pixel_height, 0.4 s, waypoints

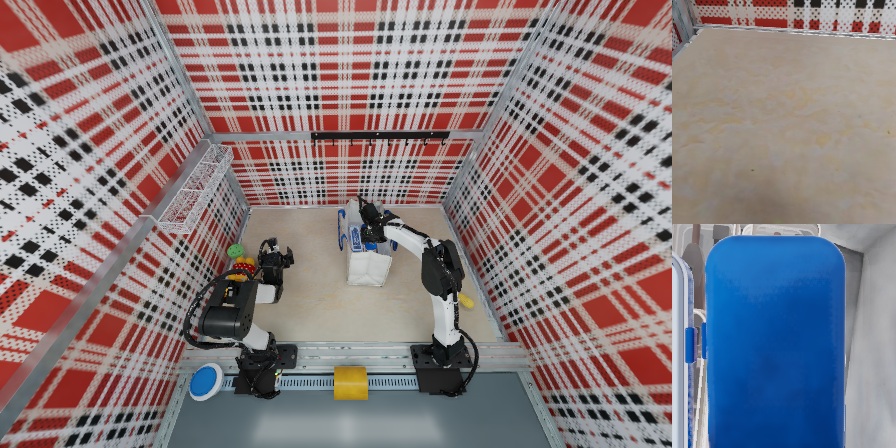R 148 791 576, -2 91 42, 100 0 6, 52. L -265 787 509, -20 32 93, 98 3 20, 91. Camera 895, -1 77 64, 100 1 0

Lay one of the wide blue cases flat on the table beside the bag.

R370237126500500500489 L277251108
